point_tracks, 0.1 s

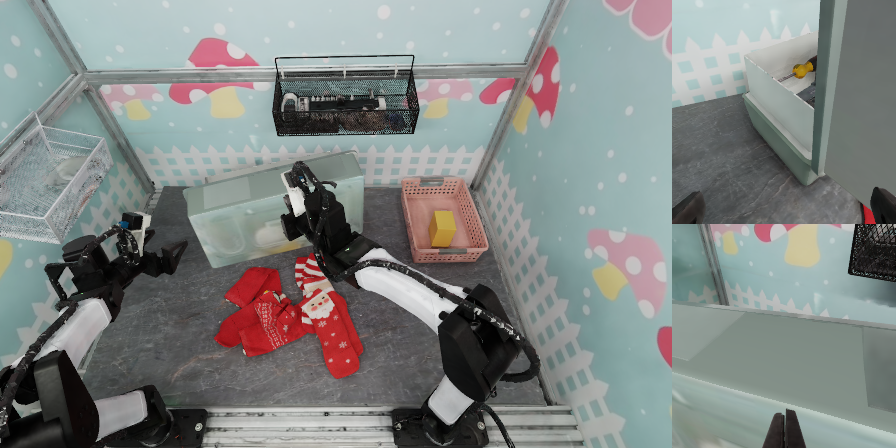R -109 -51 775, -56 -49 67, 82 -44 37, 0. L -412 38 833, 36 -49 80, 93 27 -25, 94. Camera 881, 0 -62 -78
0: (315.6, 227.6, 0.694)
1: (283.9, 203.2, 0.771)
2: (291.7, 199.5, 0.778)
10: (124.0, 269.2, 0.737)
11: (185.2, 246.6, 0.819)
12: (147.4, 233.2, 0.847)

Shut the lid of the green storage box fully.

0: (307.1, 202.7, 0.722)
1: (277.9, 183.4, 0.802)
2: (285.4, 180.0, 0.809)
10: (122.2, 270.2, 0.731)
11: (183.6, 246.3, 0.812)
12: (145.0, 232.6, 0.839)
